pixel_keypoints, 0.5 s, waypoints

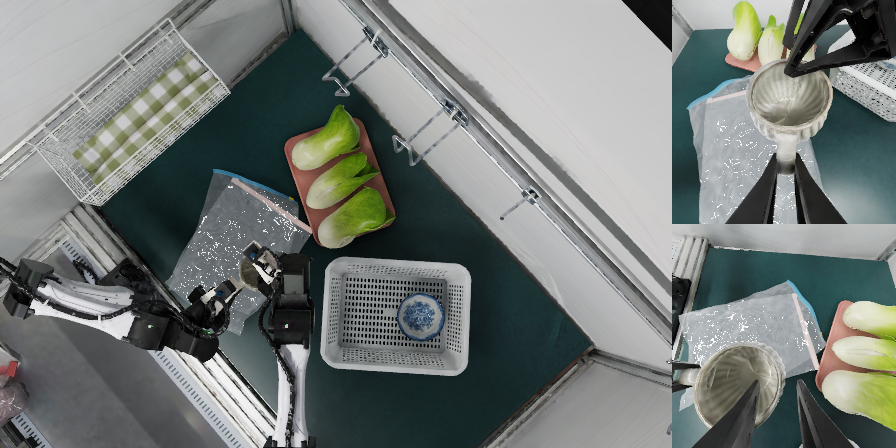R -146 86 1212, -39 -43 82, 74 -68 0, 39. L -239 154 1238, 58 -43 69, 64 76 -6, 17. Camera 1398, -1 -9 -100

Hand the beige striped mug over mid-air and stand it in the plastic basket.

R451588515425562514446534514 L360642500402603500396593500
